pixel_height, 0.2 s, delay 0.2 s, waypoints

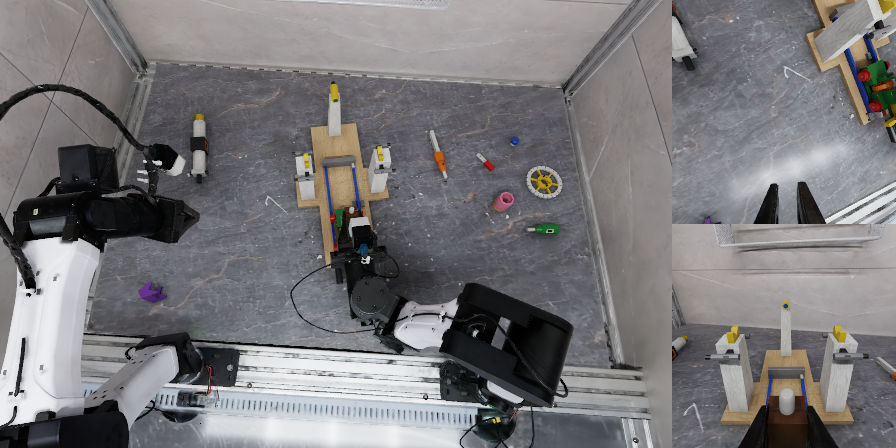R 41 685 262, -13 1 99, 99 1 13, 25. L -252 633 243, 37 86 36, 92 -28 -28, 13. Camera 829, 1 94 34, 100 -1 0

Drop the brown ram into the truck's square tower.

R352220134499500499487 L189217197500500500499
